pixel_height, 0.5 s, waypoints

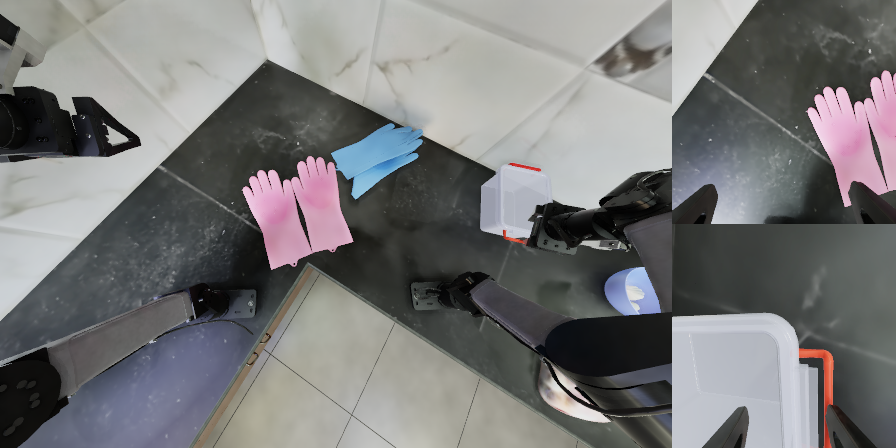R 517 463 118, 31 94 16, -27 25 -93, 56. L -360 248 203, -2 88 47, 100 -2 7, 92. Camera 566, 2 96 28, 100 -2 0

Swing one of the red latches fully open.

R514237071520497504507
